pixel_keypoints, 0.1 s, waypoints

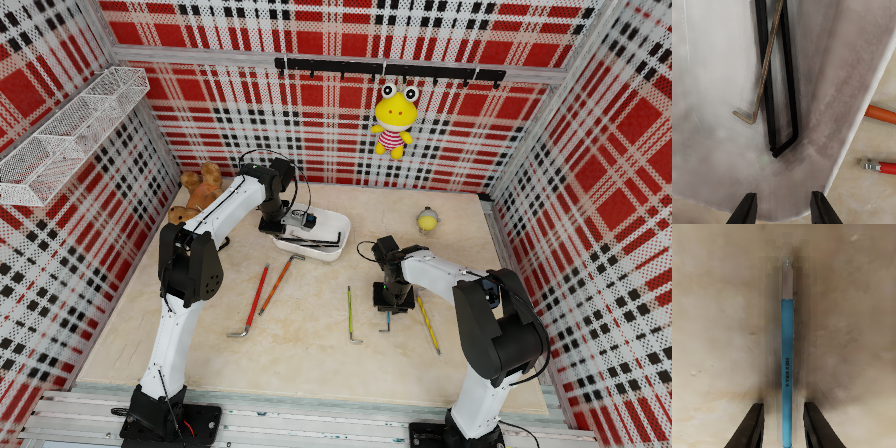R 143 234 828, -4 64 77, 100 7 -1, 29. L -166 18 891, 1 50 87, -13 86 -49, 34. Camera 802, 3 -63 -78

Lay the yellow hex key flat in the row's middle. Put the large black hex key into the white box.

R573574444553608452574610451 L413468462424518463425490470
